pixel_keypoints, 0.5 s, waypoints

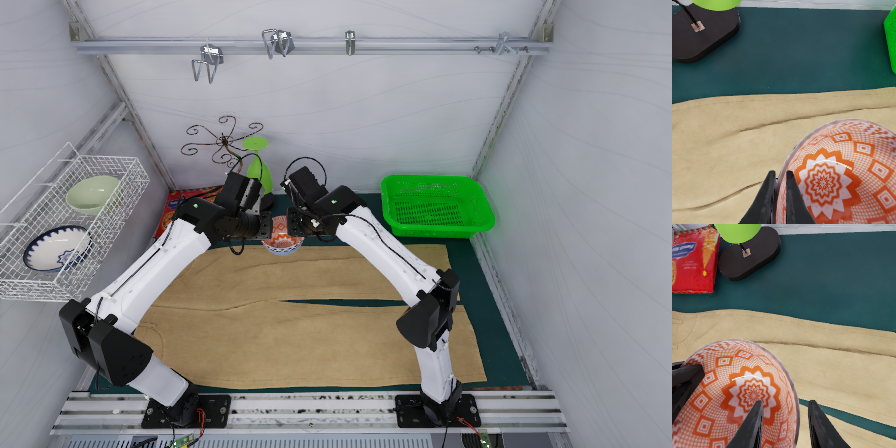R -87 5 780, -32 12 94, 95 0 32, 34. L -187 11 793, 17 8 98, 99 -1 -17, 9. Camera 867, 1 -65 -76

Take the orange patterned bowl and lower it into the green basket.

R479497525457502521473503519 L407497491434500493426501491
